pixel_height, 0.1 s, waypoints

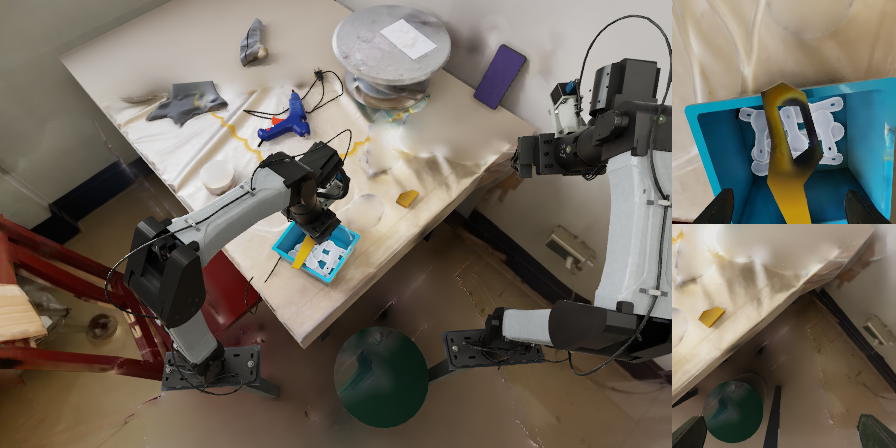R 361 555 416, -2 88 48, 100 0 4, 92. L -61 745 386, 11 99 12, 74 0 -68, 70. Camera 870, -2 88 47, 100 2 0

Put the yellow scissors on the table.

R541161316 L314235107496496501499
